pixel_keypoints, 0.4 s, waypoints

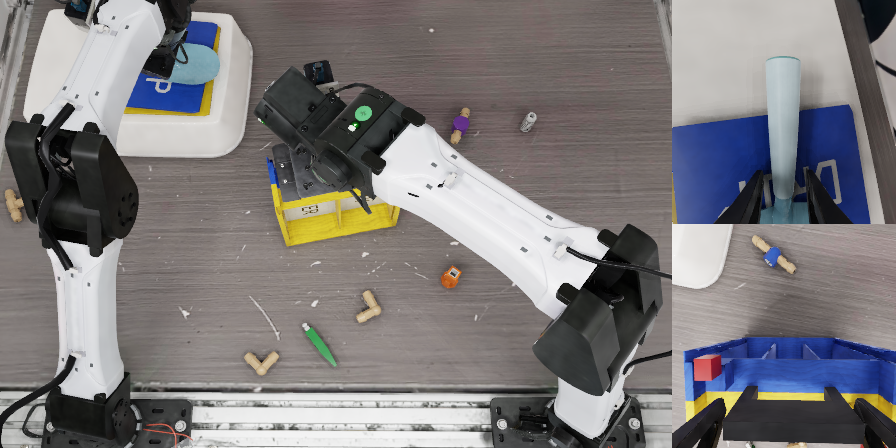R -4 -74 749, -6 -4 100, 98 -20 5, 94. L -283 -257 883, -42 1 91, 23 -97 12, 34. Camera 851, -2 -33 -94

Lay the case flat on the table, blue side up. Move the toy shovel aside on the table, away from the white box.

R503405501456426501539401500 L325210503317225502309270502
